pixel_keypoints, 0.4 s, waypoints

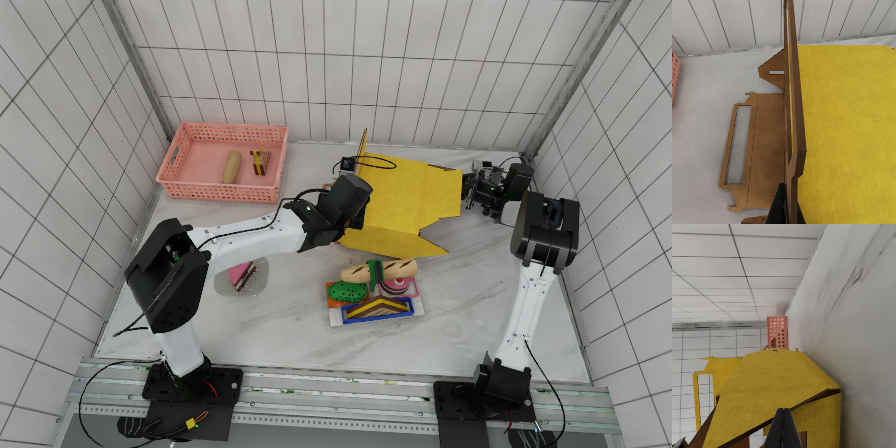R 312 -123 1039, -82 -39 41, 11 61 78, 0. L 28 -53 862, 21 -31 93, 97 18 -16, 2. Camera 856, 1 -56 -83

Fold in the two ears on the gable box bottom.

R644435520602410518602418517 L497485506508460507501459504
